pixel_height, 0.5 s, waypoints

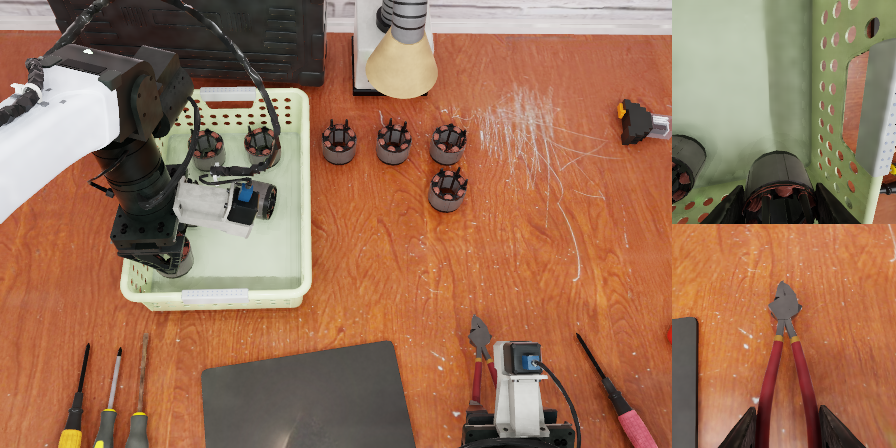R 179 679 143, -1 74 68, 100 0 2, 41. L -179 655 321, 9 98 -16, -1 -16 -99, 50. Camera 732, 1 88 48, 100 -2 0

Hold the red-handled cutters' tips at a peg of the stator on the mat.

R498397070505474501494 L166223167502489499494
